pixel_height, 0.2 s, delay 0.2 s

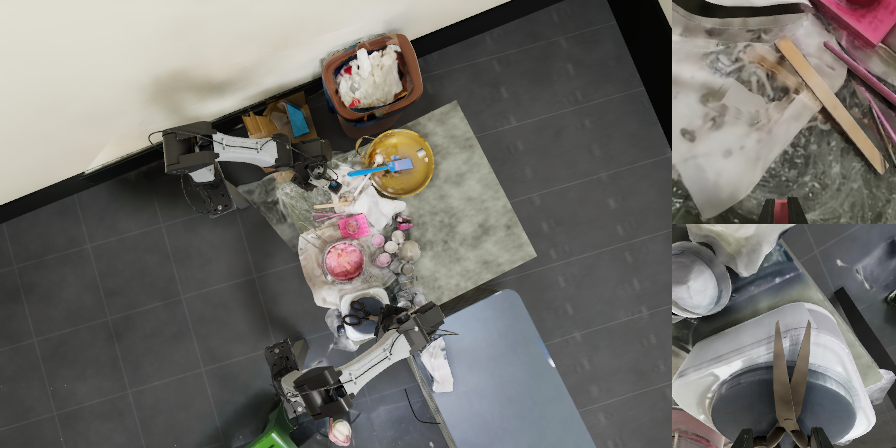R 130 1404 -164, -20 98 4, -23 -1 -97, 32. L -41 1454 223, 40 87 -27, -54 -1 -84, 8. Camera 1489, 0 100 7, 100 0 0

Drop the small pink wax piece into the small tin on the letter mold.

R384324177495502469500 L343206075513543504492
